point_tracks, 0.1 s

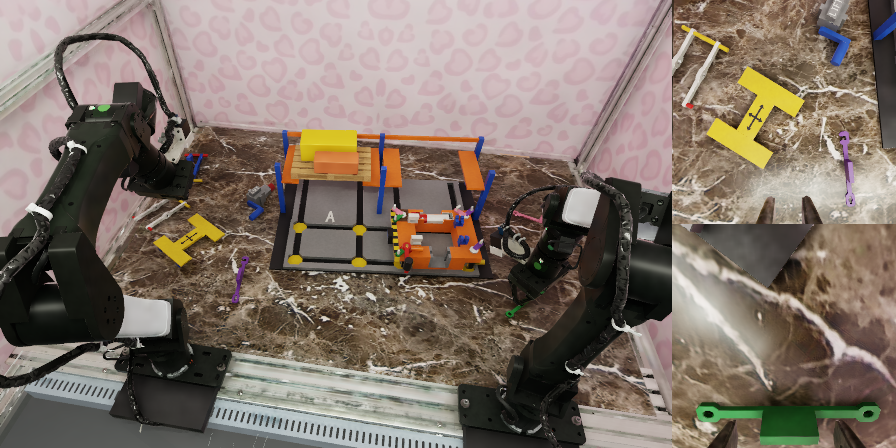R 390 141 843, -1 68 73, 82 -41 39, 53. L -295 -56 779, 6 30 95, 99 12 -10, 16. Camera 746, 0 -67 -74
0: (549.8, 256.4, 0.755)
1: (515.4, 301.7, 0.828)
2: (538.1, 284.9, 0.857)
10: (148.6, 166.6, 0.665)
11: (189.0, 195.3, 0.777)
12: (171.2, 193.3, 0.781)

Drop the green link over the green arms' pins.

0: (548.3, 257.8, 0.761)
1: (514.8, 302.9, 0.835)
2: (537.6, 285.5, 0.863)
10: (148.6, 166.5, 0.665)
11: (189.0, 195.2, 0.777)
12: (171.2, 193.1, 0.781)
